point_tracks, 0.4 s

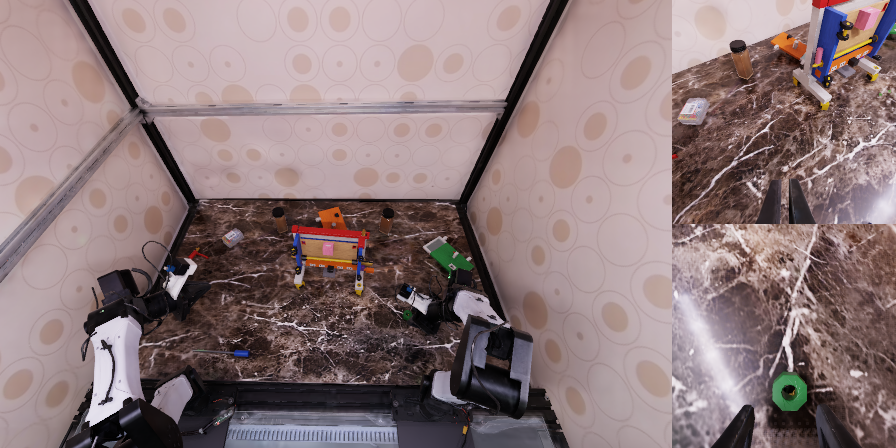R 237 279 874, -42 36 83, 52 -65 55, 44. L -349 167 761, 57 -20 80, 76 49 -42, 8. Camera 885, -1 -64 -77
0: (442.6, 311.2, 0.775)
1: (409.8, 324.4, 0.857)
2: (417.5, 307.0, 0.892)
10: (156.0, 306.1, 0.665)
11: (207.4, 289.9, 0.755)
12: (201.4, 283.8, 0.767)

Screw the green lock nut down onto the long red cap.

0: (438.2, 310.7, 0.788)
1: (406.5, 323.2, 0.872)
2: (414.5, 306.2, 0.906)
10: (156.0, 306.1, 0.665)
11: (207.3, 289.9, 0.756)
12: (201.5, 283.9, 0.767)
